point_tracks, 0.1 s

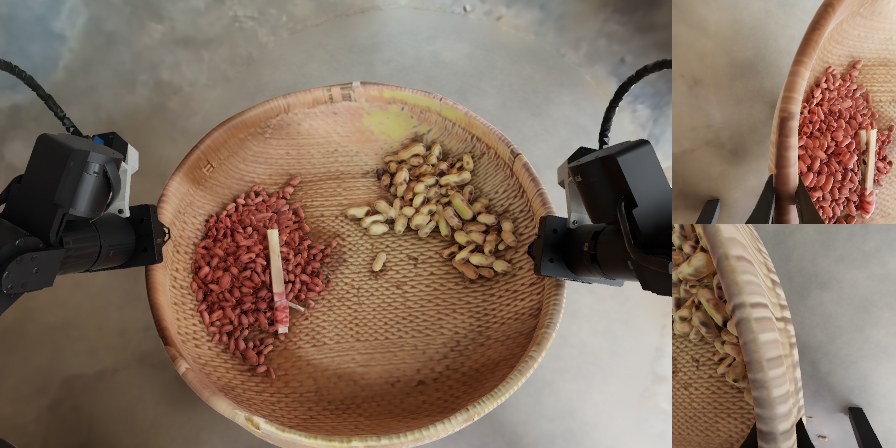R 251 34 658, -18 5 98, 97 16 17, 12. L -218 13 654, 23 -4 97, 97 -12 -23, 13. Camera 1054, -2 -42 -91
0: (605.9, 251.2, 0.540)
1: (528.2, 249.4, 0.656)
2: (552.2, 253.3, 0.661)
10: (91.0, 241.5, 0.537)
11: (169.5, 233.1, 0.650)
12: (145.3, 236.3, 0.658)

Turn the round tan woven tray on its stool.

0: (621.2, 271.6, 0.497)
1: (549.3, 243.9, 0.613)
2: (565.2, 247.9, 0.616)
10: (87.1, 197.3, 0.535)
11: (166.3, 188.8, 0.646)
12: (152.0, 188.1, 0.652)
